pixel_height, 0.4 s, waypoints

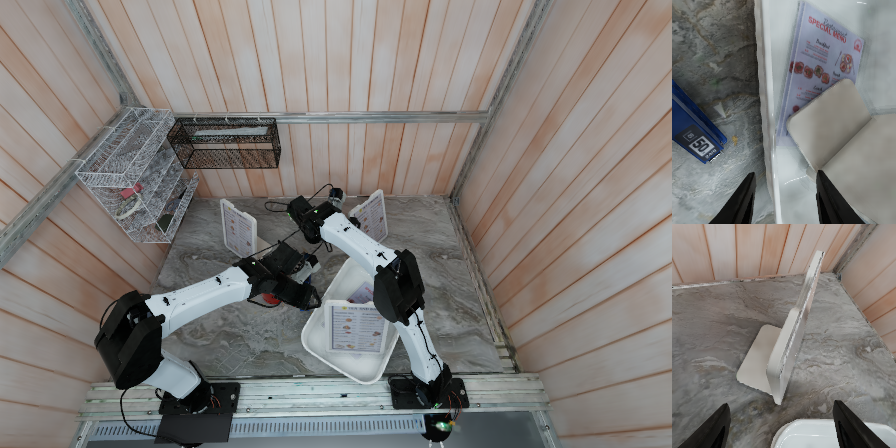R 29 683 557, 49 59 64, 87 -28 -40, 74. L -75 769 338, 54 84 4, 75 -46 -48, 44. Camera 883, -1 77 63, 100 1 0

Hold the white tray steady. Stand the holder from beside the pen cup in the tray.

R347224201500500501501 L310305098495498507501
